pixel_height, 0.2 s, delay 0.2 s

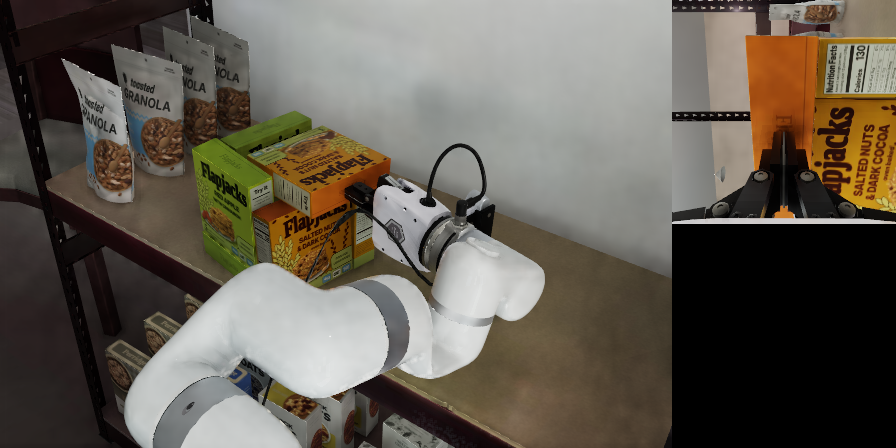R 30 568 919, -65 0 76, -1 100 0, 0. Camera 744, 0 56 83, 100 0 0

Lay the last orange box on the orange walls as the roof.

R348188176500500500500
